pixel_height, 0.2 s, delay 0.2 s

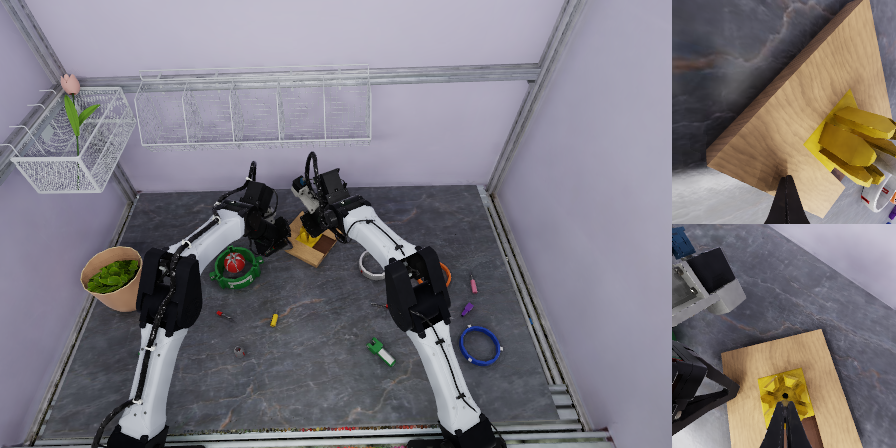R -79 794 657, -48 73 48, 71 1 70, 4. L -135 859 620, 45 86 25, 82 -50 27, 0. Camera 888, 0 78 63, 100 1 0

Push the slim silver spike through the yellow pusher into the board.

R308221088502501500496 L289247026499500502500
